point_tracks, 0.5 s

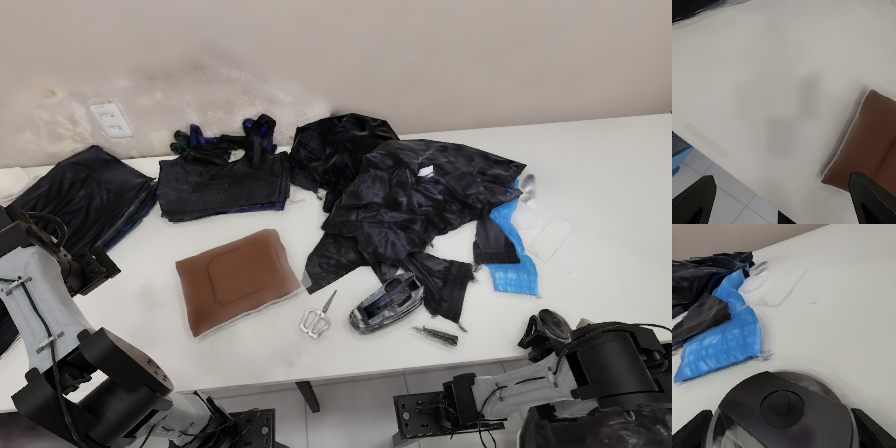R 490 236 808, 29 -60 75, 91 40 -3, 91. L -477 125 690, -21 36 91, 69 -60 39, 89. Camera 837, -3 -57 -82
0: (562.6, 377.4, 0.719)
1: (529.8, 318.5, 0.810)
2: (575.9, 338.8, 0.807)
10: (57.1, 274.3, 0.581)
11: (115.0, 270.1, 0.712)
12: (60.3, 308.3, 0.668)

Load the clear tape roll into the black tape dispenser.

0: (564.1, 377.2, 0.718)
1: (531.1, 318.4, 0.810)
2: (577.8, 338.7, 0.805)
10: (57.1, 274.3, 0.581)
11: (115.1, 270.0, 0.712)
12: (60.1, 308.4, 0.668)
